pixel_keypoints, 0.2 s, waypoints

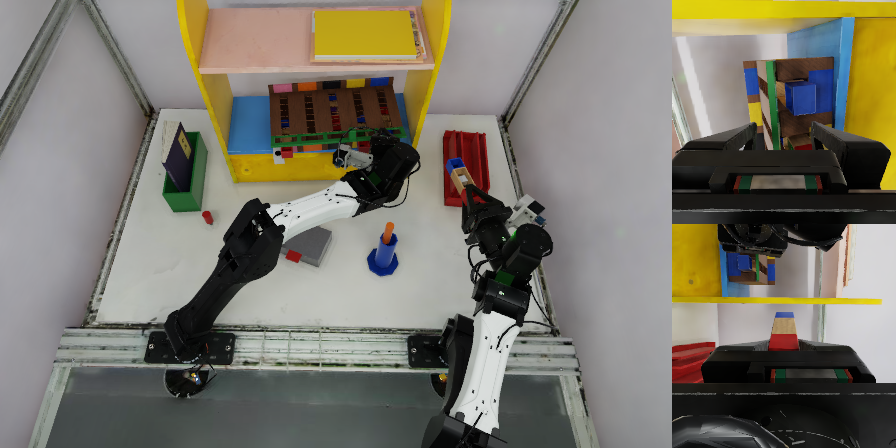R 273 -62 813, -25 -82 52, 0 -53 -85, 24. L 112 -203 974, 3 -72 69, -4 69 72, 50. Camera 969, 1 -49 -87

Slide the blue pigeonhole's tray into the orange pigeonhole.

R659529502631463497636446503 L547419491544383482545359498
